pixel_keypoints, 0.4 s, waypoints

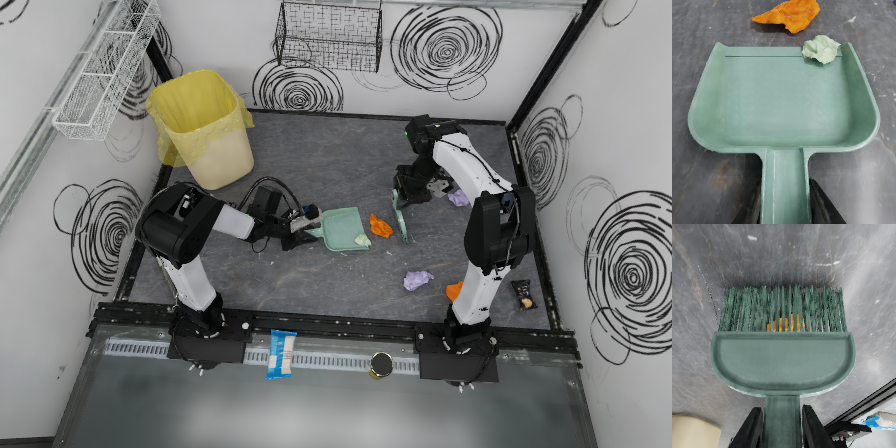R 165 -58 947, -29 51 81, 20 86 -47, 23. L -68 30 1036, 75 17 63, 20 86 -48, 26. Camera 945, 1 -48 -88

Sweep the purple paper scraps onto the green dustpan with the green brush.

R575423501553460496555470508 L441505500477520506476511494
